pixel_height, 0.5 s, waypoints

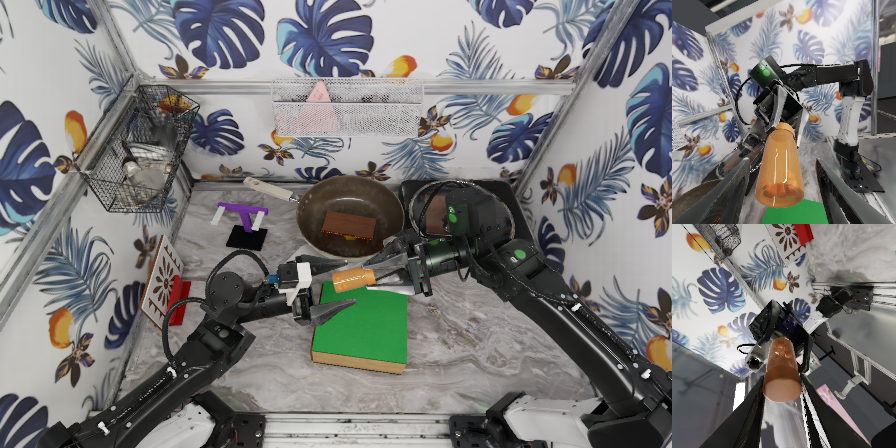R 65 519 305, -96 21 -18, 27 82 -51, 34. L 18 536 299, 97 -18 15, 19 19 -96, 65. Camera 902, 1 78 62, 100 -1 0

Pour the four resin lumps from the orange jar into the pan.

R372275382504499500466 L344282368500499500435
